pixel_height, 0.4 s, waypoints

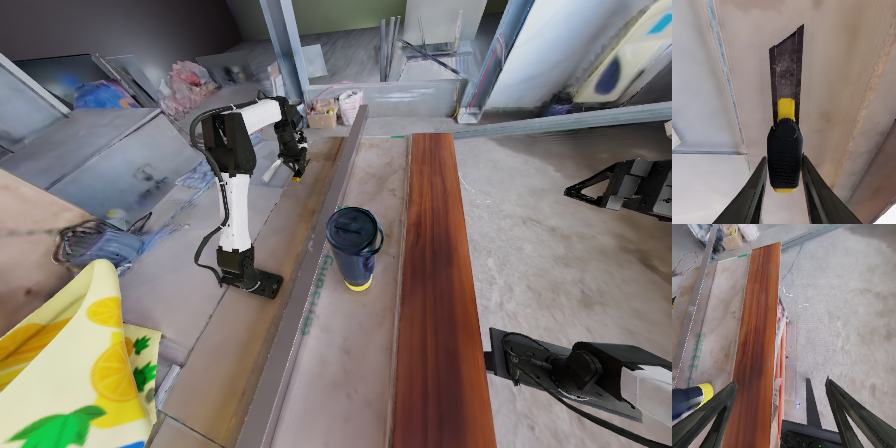R 400 281 207, -2 75 66, 95 22 -22, 91. L -224 494 631, 0 100 0, 97 0 -26, 32. Camera 551, -11 82 57, 99 13 0

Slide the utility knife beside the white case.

R605198269500500500501 L298165075505500498468
